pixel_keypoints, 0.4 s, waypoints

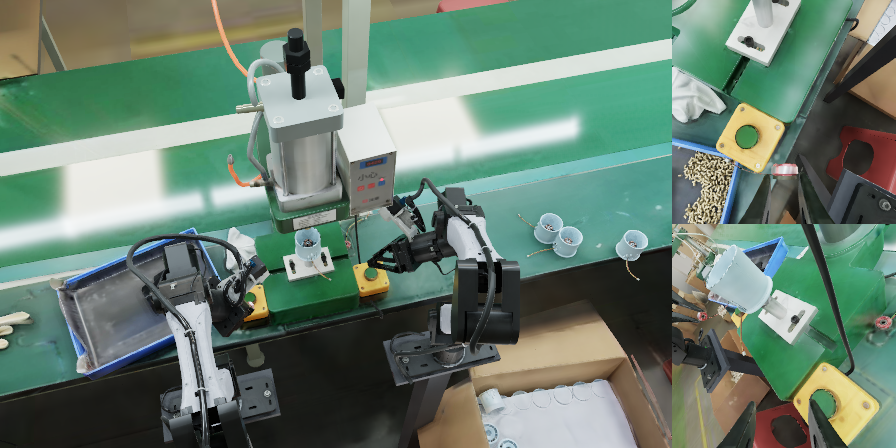R 83 73 1273, -86 23 45, 40 -24 89, 35. L -177 162 1207, 42 16 89, 65 64 -42, 18. Camera 1215, 0 -58 -82

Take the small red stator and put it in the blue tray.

R598474567549516569550493557 L313586535335629533331617527
